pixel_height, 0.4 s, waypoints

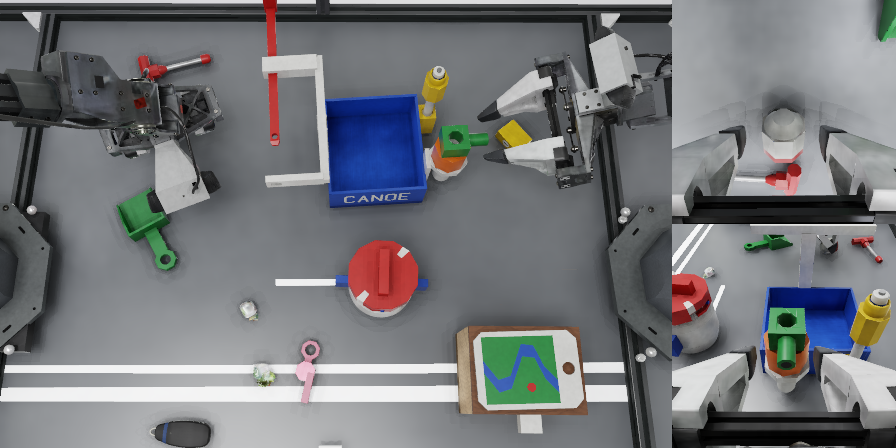R 179 679 313, -93 37 -7, -8 -1 100, 45. L -242 796 380, -11 94 33, -94 1 -35, 56. Camera 821, -1 96 29, 100 1 0

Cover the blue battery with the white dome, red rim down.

R490136142500500500501 L172129019500500500501
